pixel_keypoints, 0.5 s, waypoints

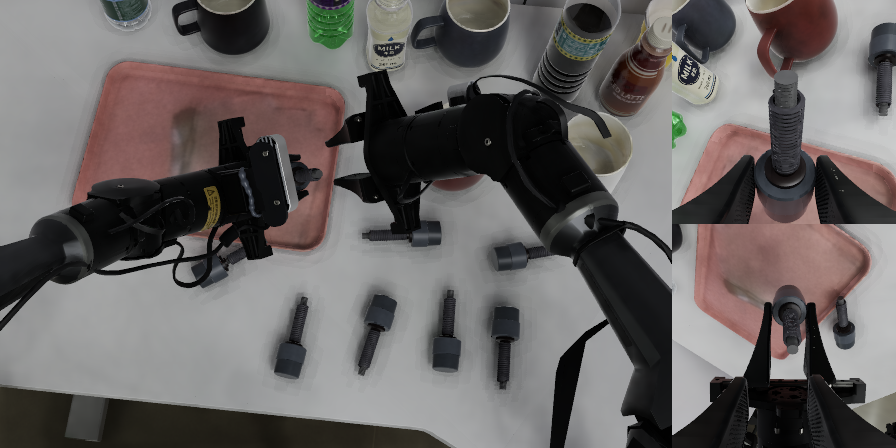R 9 -61 803, -56 3 83, 22 97 12, 30. L -48 -50 904, 62 -21 76, 20 97 10, 32. Camera 950, 0 -34 -94

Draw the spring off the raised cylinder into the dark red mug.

R583387506498372504508441504 L378450488466442485458391486
